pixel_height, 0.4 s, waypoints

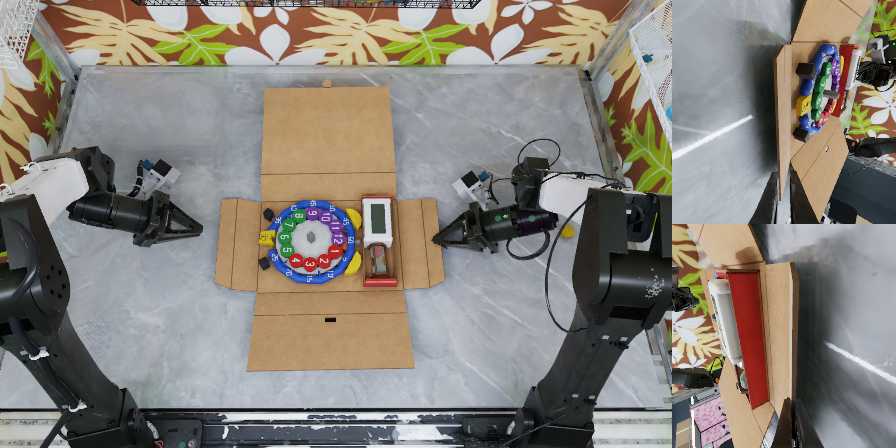R 195 828 344, -84 54 -2, 54 84 1, 2. L -245 789 345, 82 57 1, 57 -82 1, 5. Camera 854, 0 91 41, 100 0 0

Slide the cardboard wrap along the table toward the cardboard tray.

R440238034500501503498 L195230065500500500499
